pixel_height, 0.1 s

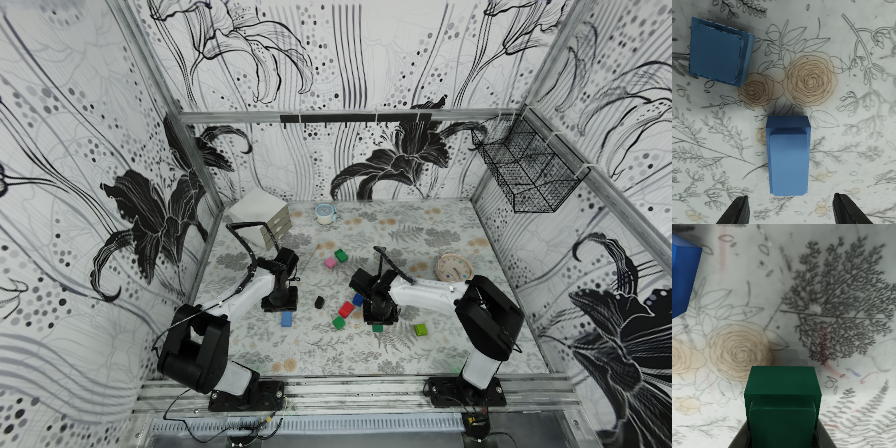R 126 875 315, 1 100 -1, 100 -1 -1, 31. L -171 837 343, 1 100 1, 100 -1 2, 47. Camera 906, -1 77 64, 100 1 0

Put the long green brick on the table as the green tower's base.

R376322022501496500469 L284308069500500500501
